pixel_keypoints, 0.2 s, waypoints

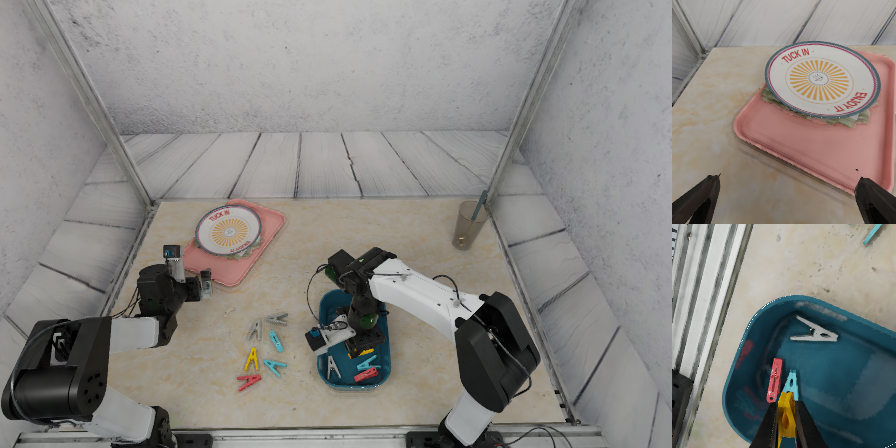R 37 273 785, -15 83 54, -41 -55 73, 14. L -384 129 947, -5 -35 93, 100 -3 5, 93. Camera 875, 0 -67 -74

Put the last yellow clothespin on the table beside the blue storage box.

R528631501519693509516682496 L337611500378572500330575500
